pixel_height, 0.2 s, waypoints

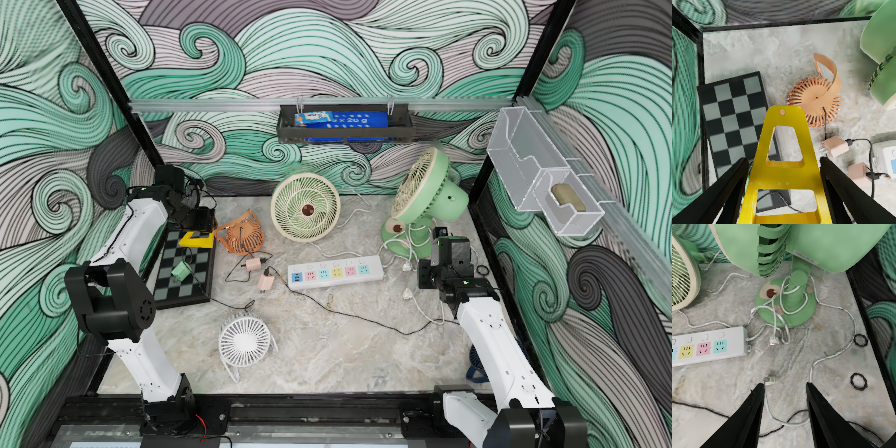R 237 698 442, 2 73 69, 100 0 -2, 42. L -403 686 591, 3 89 46, 100 0 -6, 68. Camera 867, -1 76 65, 100 2 0

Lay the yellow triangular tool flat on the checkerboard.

R431269169500500500501 L189220156500478499459
